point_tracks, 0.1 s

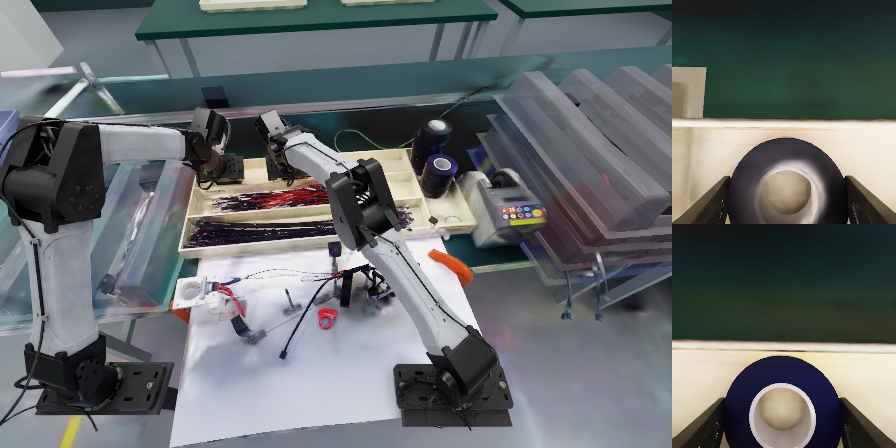R -128 -154 848, -6 2 100, 99 -10 7, 80. L -313 -140 834, -5 9 99, 99 -9 6, 79. Camera 626, 0 -59 -81
0: (288.2, 161.5, 0.728)
1: (275.1, 172.7, 0.845)
2: (309.4, 169.9, 0.851)
10: (211.6, 162.8, 0.715)
11: (244.7, 173.9, 0.837)
12: (209.5, 176.6, 0.831)

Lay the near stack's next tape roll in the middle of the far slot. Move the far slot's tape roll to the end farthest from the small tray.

0: (288.3, 161.9, 0.728)
1: (277.6, 173.3, 0.845)
2: (308.0, 170.7, 0.850)
10: (212.0, 164.2, 0.717)
11: (242.9, 175.4, 0.839)
12: (211.7, 177.7, 0.834)
